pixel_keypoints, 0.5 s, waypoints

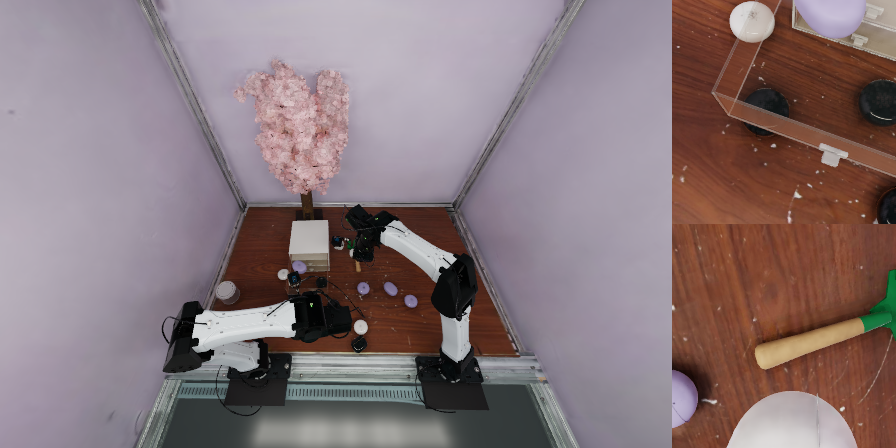R 91 113 846, -10 46 88, 18 -86 47, 39. L -108 243 698, -26 0 97, 93 -29 25, 48. Camera 876, -1 -64 -77

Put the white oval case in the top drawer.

R504527411495554427498535421 L472644508476615505458626508
